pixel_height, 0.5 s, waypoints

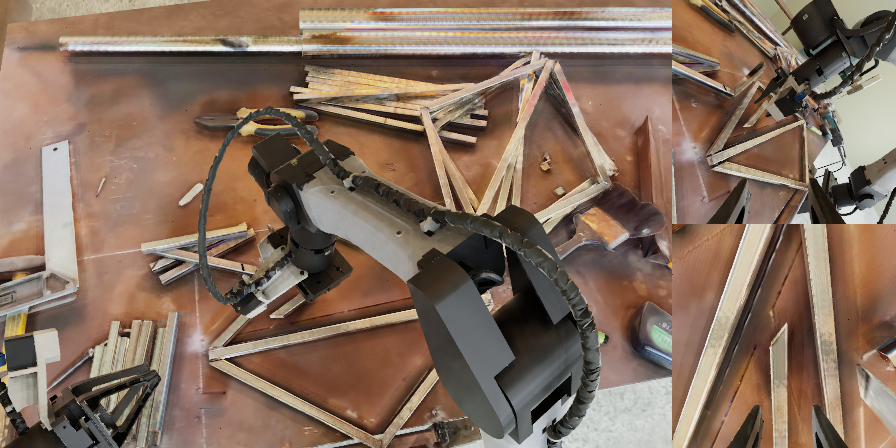R -44 668 260, -13 99 -10, -62 0 79, 37. L -208 568 113, 70 19 69, 54 -78 -33, 42. Camera 702, 0 88 47, 100 0 0

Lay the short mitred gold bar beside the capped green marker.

R307294009498501499499 L142378141502502500501
